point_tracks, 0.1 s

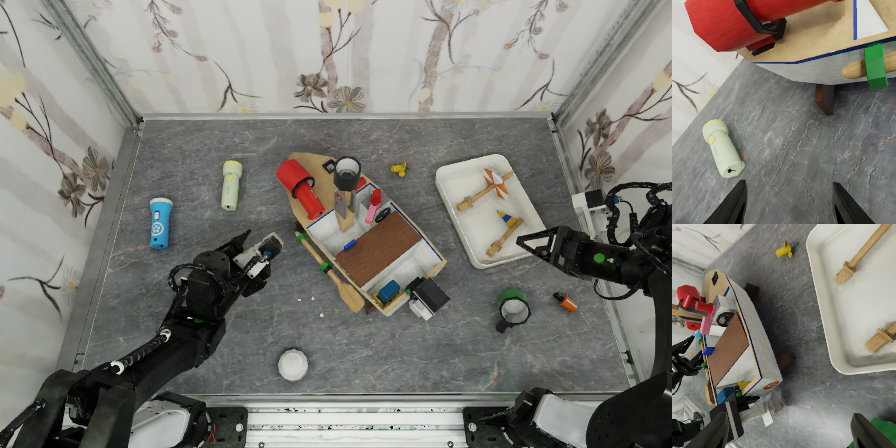R 354 42 725, -62 -18 76, 72 25 65, 78. L -166 45 837, 30 -54 79, 62 74 26, 59. Camera 858, 0 -45 -89
0: (609.7, 264.4, 0.634)
1: (522.0, 241.3, 0.694)
2: (544.1, 253.0, 0.757)
10: (226.1, 283.6, 0.743)
11: (268.6, 259.4, 0.848)
12: (242.8, 231.8, 0.827)

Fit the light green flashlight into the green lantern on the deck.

0: (616.3, 282.2, 0.628)
1: (529.1, 254.3, 0.700)
2: (552.2, 277.7, 0.754)
10: (221.6, 272.2, 0.752)
11: (262.1, 246.5, 0.857)
12: (230.2, 224.8, 0.842)
